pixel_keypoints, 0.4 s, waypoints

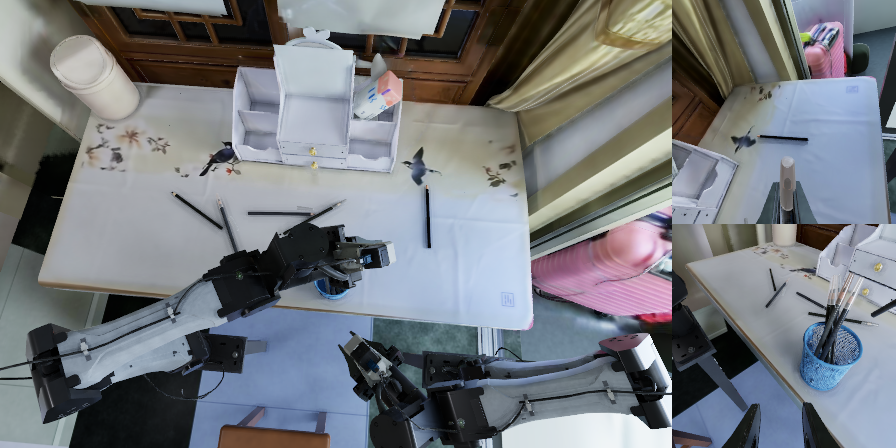R 25 223 683, -64 -49 59, 71 -68 21, 30. L 70 39 636, 85 -18 50, 19 98 3, 10. Camera 885, 0 -30 -95

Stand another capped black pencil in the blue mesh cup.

R560749500505689501521664499 L464608469531571445525552448
